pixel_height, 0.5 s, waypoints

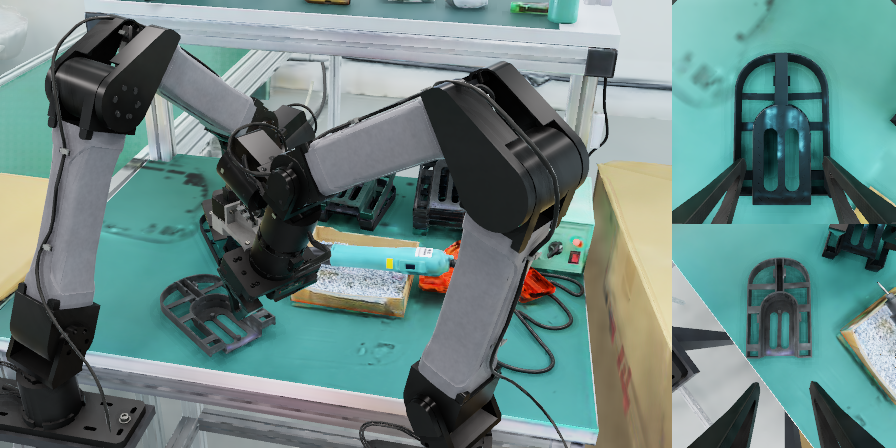R -96 580 811, -29 89 35, 77 0 64, 55. L -137 637 1066, -18 88 44, 92 0 38, 84. Camera 664, 0 50 87, 100 0 0

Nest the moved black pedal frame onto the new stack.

R257300084500500500501 L246236025499501500496
